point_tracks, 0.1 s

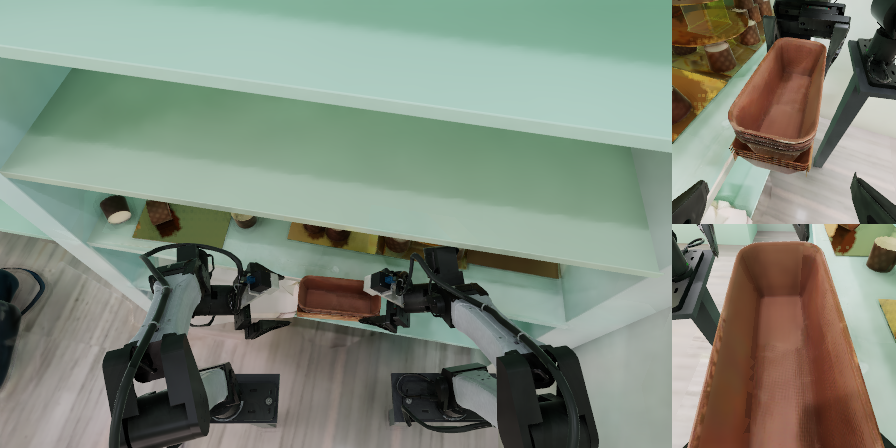R 63 166 868, -88 14 46, 11 -87 48, 75. L -112 155 832, 88 9 47, 16 86 -48, 92. Camera 917, 2 -48 -88
0: (420.8, 298.8, 0.814)
1: (364.2, 324.3, 0.846)
2: (367.3, 281.3, 0.891)
10: (221.1, 299.8, 0.776)
11: (283.6, 327.2, 0.805)
12: (278.2, 274.8, 0.858)

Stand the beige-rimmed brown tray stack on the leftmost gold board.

0: (420.0, 302.9, 0.817)
1: (364.3, 327.8, 0.851)
2: (367.3, 287.4, 0.896)
10: (221.1, 299.9, 0.776)
11: (283.6, 327.2, 0.805)
12: (278.2, 274.8, 0.858)
